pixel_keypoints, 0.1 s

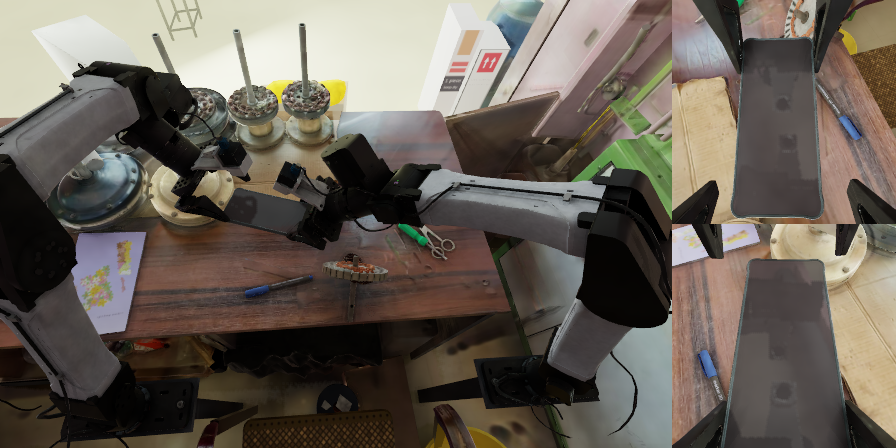R -71 -11 620, -74 19 65, 25 -81 53, 81. L -191 -52 601, 58 54 61, -26 83 -49, 94. Camera 652, 4 -50 -86

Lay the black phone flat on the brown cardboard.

R509431558455478553466429534 L317426441370526463388442471
